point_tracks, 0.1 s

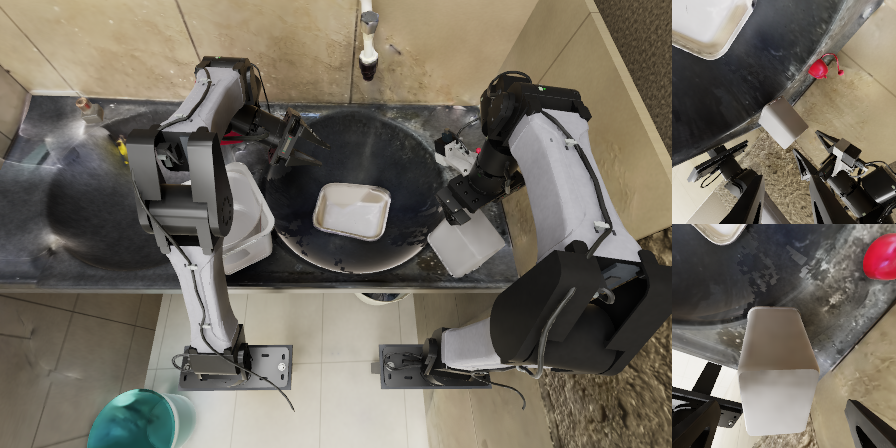R 251 -33 618, 10 42 90, 86 -50 14, 91. L -32 -141 668, 85 31 42, 47 -80 -36, 34. Camera 701, 2 -40 -92
0: (493.0, 169.4, 0.510)
1: (447.4, 221.2, 0.610)
2: (495.4, 191.9, 0.626)
10: (263.1, 127.4, 0.618)
11: (326.1, 141.5, 0.658)
12: (313.8, 165.3, 0.678)

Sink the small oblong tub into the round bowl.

0: (503.0, 174.3, 0.496)
1: (452.3, 227.5, 0.593)
2: (501.9, 199.3, 0.612)
10: (265.9, 129.8, 0.626)
11: (329.0, 141.8, 0.661)
12: (317.6, 167.4, 0.675)
